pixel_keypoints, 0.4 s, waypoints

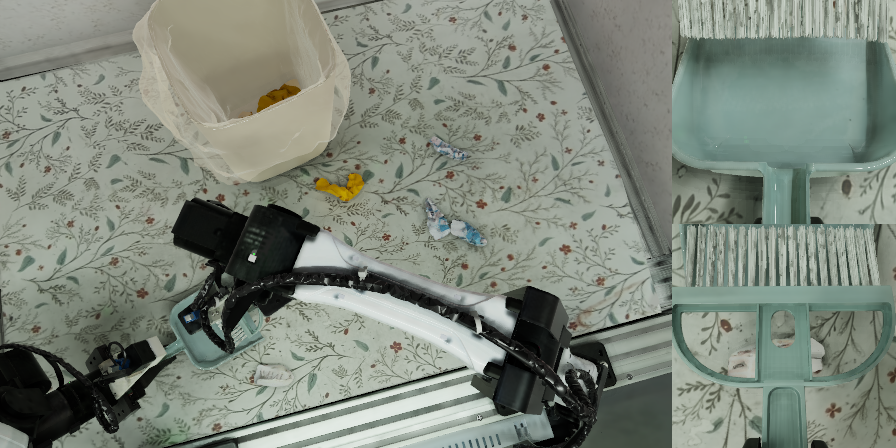R -107 83 625, -20 29 93, -58 -80 12, 18. L -270 207 670, 58 -24 78, 56 81 -17, 16. Camera 741, 1 -21 -98

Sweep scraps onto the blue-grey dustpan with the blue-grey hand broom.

R463547511462583512455565510 L252761502335704500328688496
